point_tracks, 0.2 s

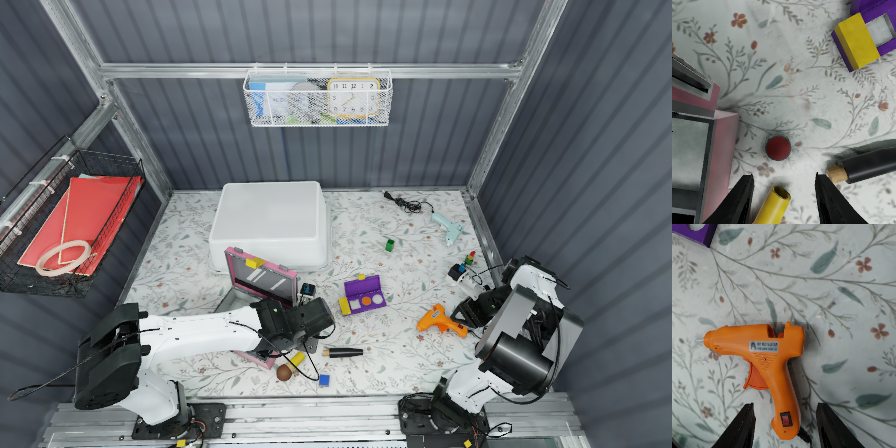R 329 236 846, -40 45 80, 75 -34 57, 42. L -78 276 807, 12 31 94, 97 17 -18, 43. Camera 867, -1 -64 -77
0: (496.4, 301.2, 0.750)
1: (453.8, 319.0, 0.828)
2: (466.2, 307.3, 0.863)
10: (293.1, 333.9, 0.694)
11: (316.9, 336.3, 0.802)
12: (293.1, 330.4, 0.813)

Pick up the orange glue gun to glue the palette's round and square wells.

0: (501.8, 312.7, 0.742)
1: (456.3, 325.4, 0.824)
2: (467.4, 310.5, 0.859)
10: (292.7, 334.8, 0.696)
11: (315.5, 337.1, 0.804)
12: (291.4, 331.0, 0.814)
